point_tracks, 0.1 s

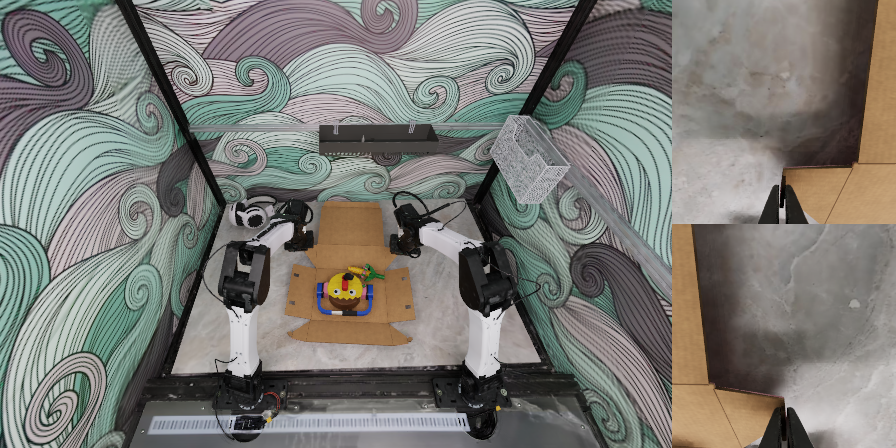R 231 100 1013, -7 35 93, 99 11 4, 3. L -121 87 1027, 11 36 93, 99 -8 -9, 3. Camera 890, -1 -65 -76
0: (408.5, 241.5, 0.901)
1: (395.1, 250.6, 1.012)
2: (401.1, 251.2, 1.013)
10: (296.2, 237.0, 0.916)
11: (307.1, 246.8, 1.026)
12: (301.0, 247.2, 1.028)

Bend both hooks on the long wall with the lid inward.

0: (404.8, 240.9, 0.900)
1: (395.5, 250.5, 1.013)
2: (400.9, 250.9, 1.011)
10: (299.5, 236.9, 0.914)
11: (306.7, 247.5, 1.025)
12: (301.4, 247.7, 1.025)
